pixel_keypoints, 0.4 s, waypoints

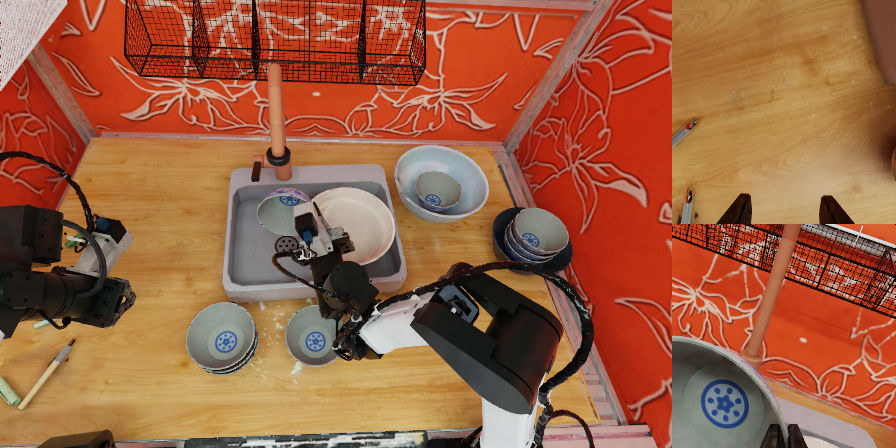R -40 -26 660, -23 -88 41, 95 -30 -12, 5. L -351 118 583, 3 21 98, 98 21 -7, 38. Camera 717, 7 -56 -83

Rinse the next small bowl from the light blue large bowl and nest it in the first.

R501601404484513453495509458 L227608500301616500266603500
